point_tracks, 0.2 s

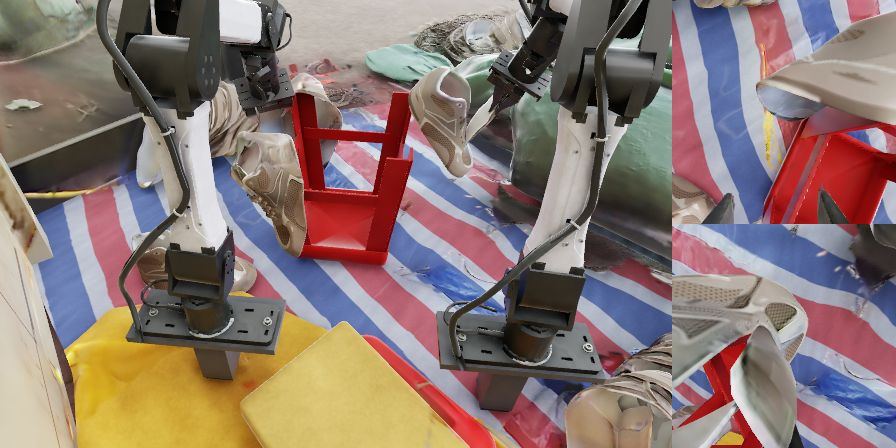R 300 -218 876, -23 49 84, 81 57 -11, 3. L -136 -221 938, -4 33 94, 95 -29 14, 45. Camera 734, 0 -75 -66
0: (532.8, 57.4, 0.776)
1: (490.3, 104.7, 0.878)
2: (500.8, 111.3, 0.875)
10: (262.0, 77.0, 0.824)
11: (284.2, 110.1, 0.942)
12: (252.9, 118.4, 0.933)

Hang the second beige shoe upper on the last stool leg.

0: (532.8, 57.4, 0.776)
1: (491.0, 105.1, 0.878)
2: (500.1, 111.0, 0.875)
10: (245.6, 76.9, 0.827)
11: (275.2, 115.4, 0.938)
12: (243.0, 120.4, 0.937)
